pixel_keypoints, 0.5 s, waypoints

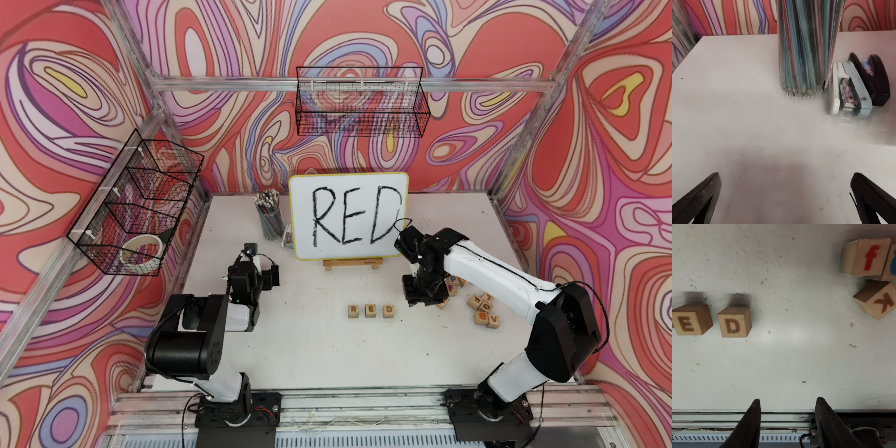R 217 208 813, 1 67 75, 100 -2 1, 41. L -243 129 955, -8 -39 92, 100 -2 8, 94. Camera 882, 0 -64 -77

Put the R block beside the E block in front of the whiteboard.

R597579483573615488599614487 L416596500
